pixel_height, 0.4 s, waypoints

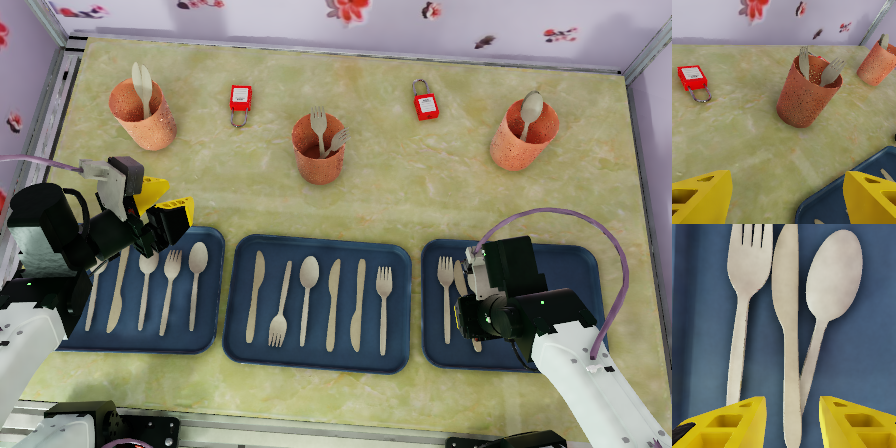R 237 826 150, -3 98 20, 99 1 14, 28. L -228 703 300, 66 34 67, 75 -32 -58, 57. Camera 879, 1 94 34, 100 -1 0

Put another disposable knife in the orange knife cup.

R481339040502502500501 L174196175500500500501
